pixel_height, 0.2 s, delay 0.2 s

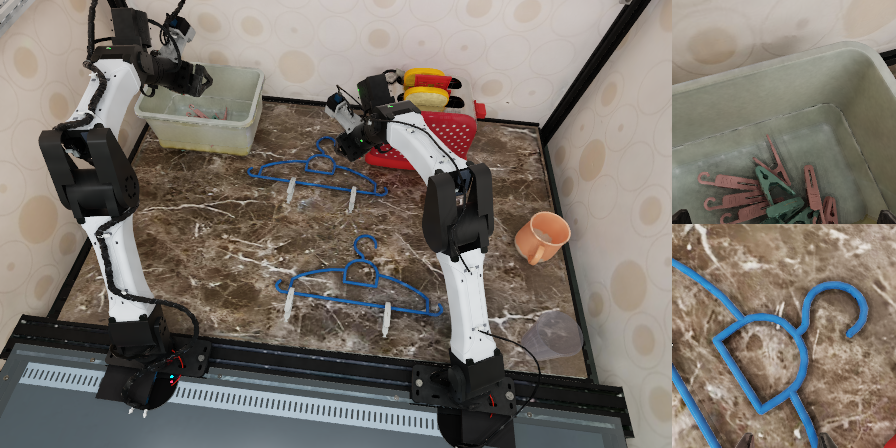R 36 738 660, -45 81 39, 70 4 72, 30. L -318 629 776, 32 65 69, 91 -1 -41, 84. Camera 837, 2 86 51, 100 -3 0

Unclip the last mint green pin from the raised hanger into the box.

R342148096500500500501 L194076208500500500501
